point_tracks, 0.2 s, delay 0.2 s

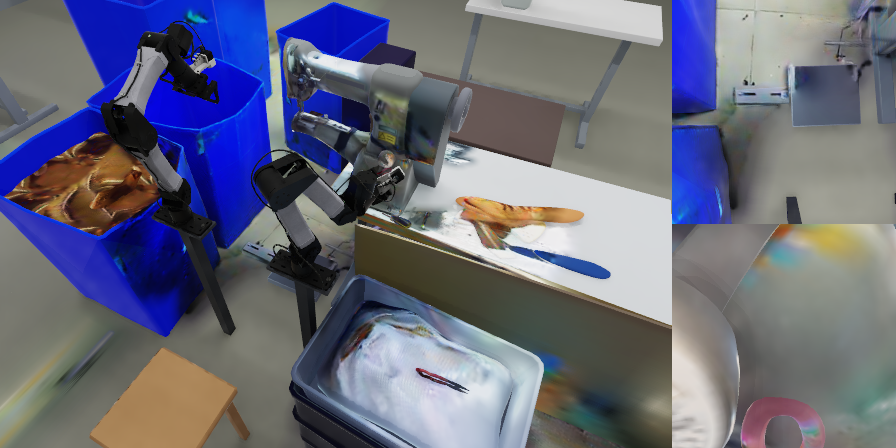R 144 -153 1298, 45 -57 69, 58 77 26, 54. L -422 -411 1322, 24 28 93, 88 34 -33, 92. Camera 1021, 0 -66 -75
0: (366.5, 195.2, 1.215)
1: (375.1, 165.9, 1.288)
2: (388.1, 184.8, 1.307)
10: (182.8, 73.1, 1.211)
11: (218.4, 100.4, 1.304)
12: (191.3, 92.1, 1.341)

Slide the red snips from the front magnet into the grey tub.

0: (366.5, 195.2, 1.215)
1: (376.6, 168.1, 1.290)
2: (386.6, 182.6, 1.305)
